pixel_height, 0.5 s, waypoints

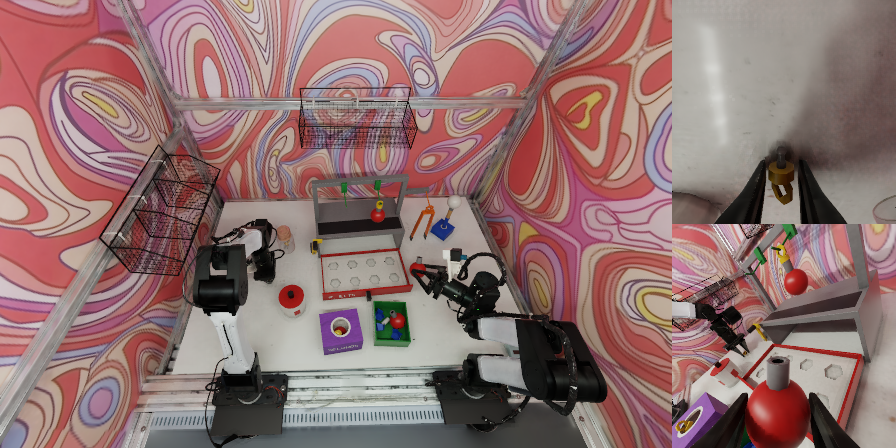R 251 738 433, -76 9 65, 59 51 63, 50. L -244 878 484, 0 100 -1, -12 1 99, 29. Camera 891, 0 77 64, 100 1 0

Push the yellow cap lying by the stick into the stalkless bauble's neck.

R419270153500501498498 L269278013500499500488
